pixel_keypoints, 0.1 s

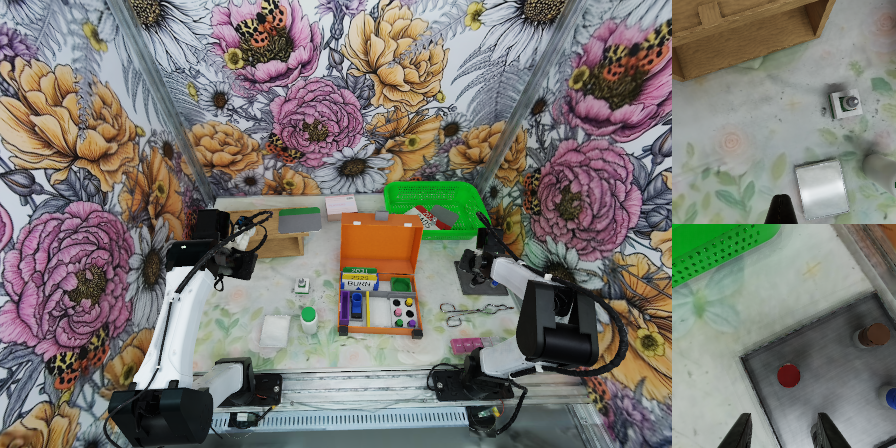R 451 136 939, 23 15 96, 89 38 -27, 39. L -237 110 752, 10 22 97, 97 18 -15, 0. Camera 881, 0 -65 -76

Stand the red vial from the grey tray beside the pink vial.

R645560503624555504646567501 L390555500416564499407561501
